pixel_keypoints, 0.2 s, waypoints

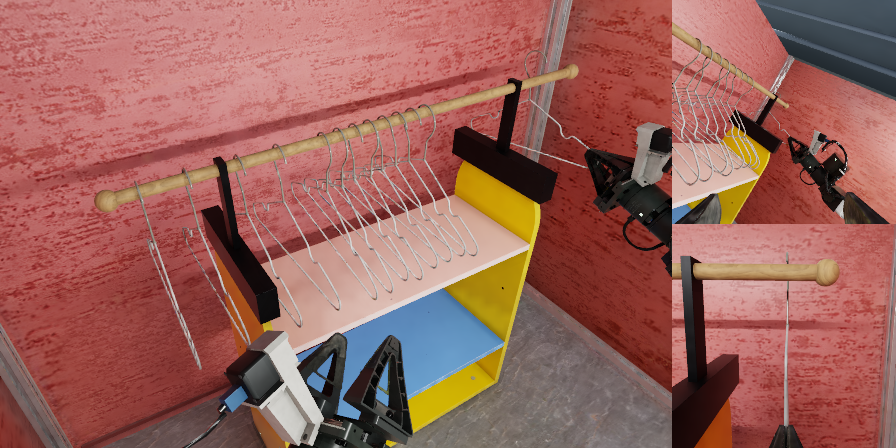R 431 -114 837, -50 -71 49, 86 -33 39, 2. L 25 117 468, 38 -80 47, 66 -13 -74, 70. Camera 952, -3 -82 -57

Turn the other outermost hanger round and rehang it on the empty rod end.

R816481495756406493763401491 L475871502564690496495681504
